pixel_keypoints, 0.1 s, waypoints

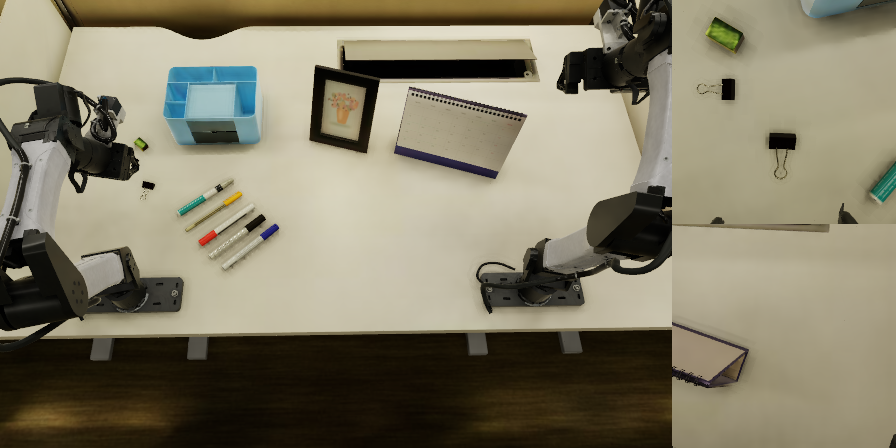R 436 -244 865, -1 -4 100, 100 -4 1, 92. L -421 -116 988, 11 3 99, 98 14 -11, 49. Camera 972, 1 -42 -91

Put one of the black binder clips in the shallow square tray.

R793260500719291500783288500 L259405525312426519278418523
